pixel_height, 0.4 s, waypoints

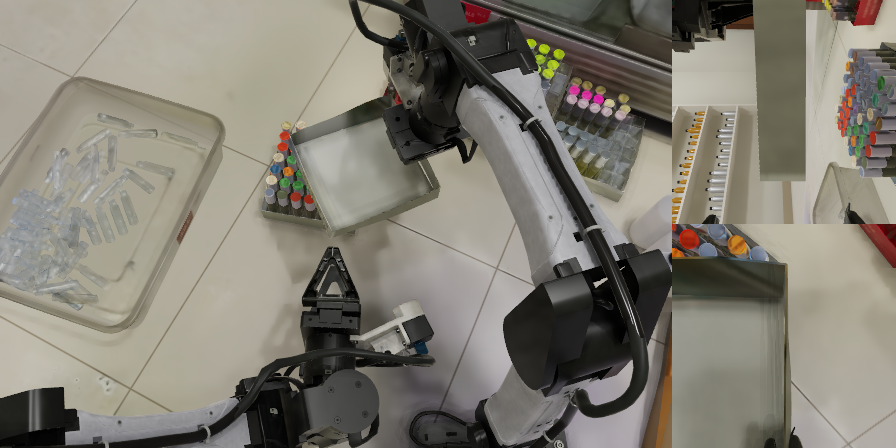R 104 648 389, -9 97 22, 92 0 38, 4. L -1 651 223, 5 6 100, 2 100 -6, 56. Camera 845, 0 92 39, 100 0 0

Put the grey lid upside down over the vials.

R415146197500500500497 L337244191500501501501
